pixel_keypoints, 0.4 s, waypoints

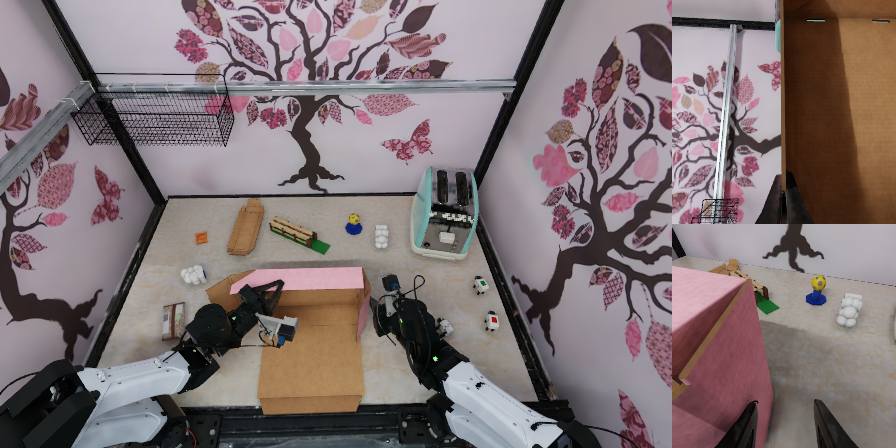R 108 187 842, -37 -38 85, 92 -30 26, 41. L -134 147 789, 63 -56 54, 0 70 72, 3. Camera 879, 0 -65 -76

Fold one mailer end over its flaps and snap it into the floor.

R576659476530628459552605475 L407652514447606518446600526
